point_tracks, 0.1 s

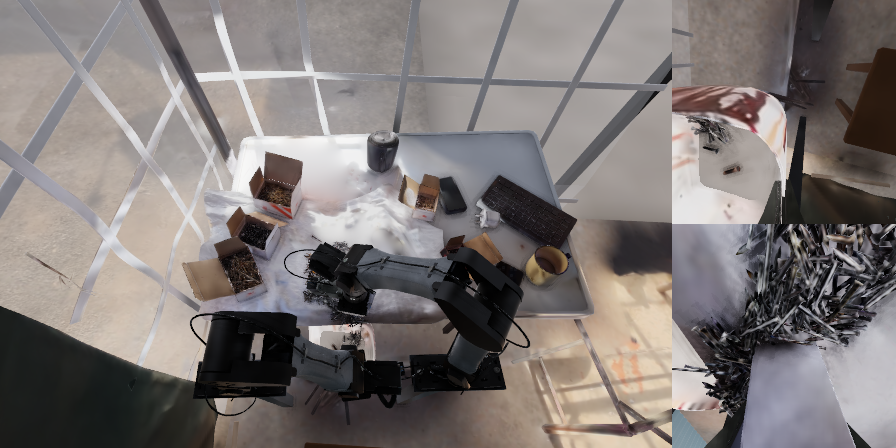R 49 193 897, 6 44 89, 21 -88 43, 44. L 48 365 877, 11 33 94, 13 93 -34, 2. Camera 906, -1 -50 -87
0: (355.0, 287.1, 0.789)
1: (353.1, 313.3, 0.883)
2: (357.7, 288.6, 0.910)
10: (352.3, 376.0, 0.765)
11: (356.0, 377.5, 0.873)
12: (354.7, 367.7, 0.881)

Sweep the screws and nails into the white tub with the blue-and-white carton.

0: (355.9, 304.4, 0.767)
1: (353.0, 329.6, 0.860)
2: (358.4, 304.5, 0.887)
10: (352.3, 376.1, 0.765)
11: (356.0, 376.9, 0.874)
12: (354.8, 368.2, 0.881)
